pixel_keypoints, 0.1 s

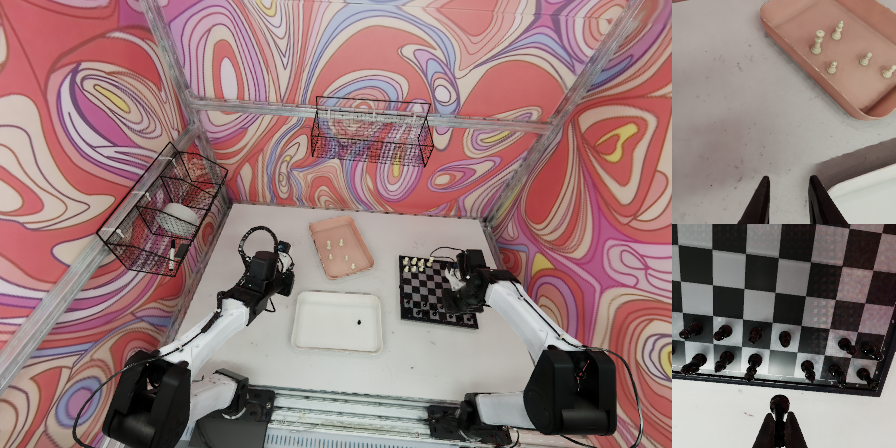R 349 254 825, -1 50 86, 100 2 0, 8. L -152 153 852, 22 -11 97, 95 25 -19, 22. Camera 882, 3 -65 -76

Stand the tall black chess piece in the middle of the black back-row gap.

R631610503611625503617626503 L434591500459577499445569501
